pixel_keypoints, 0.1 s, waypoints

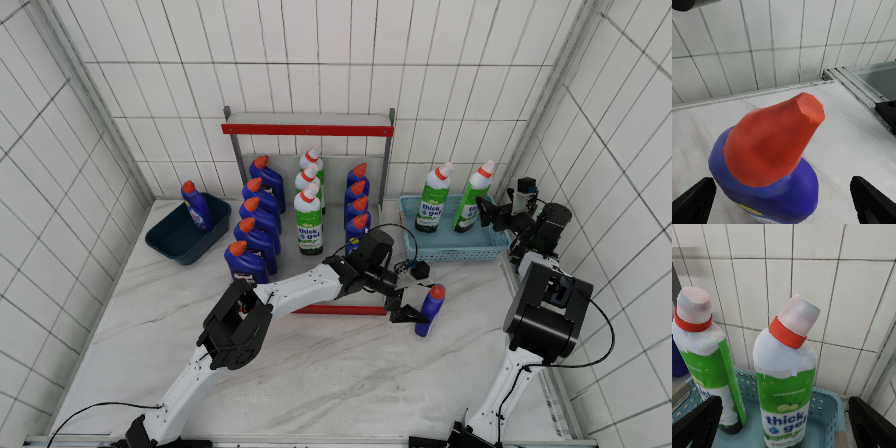R 418 -72 967, -30 -68 67, 95 -24 19, 91. L 210 179 847, 90 43 8, -30 73 -62, 92. Camera 900, 0 -65 -76

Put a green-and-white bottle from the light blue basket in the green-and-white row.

R687506500639466499677452500 L552586505595650506600583510
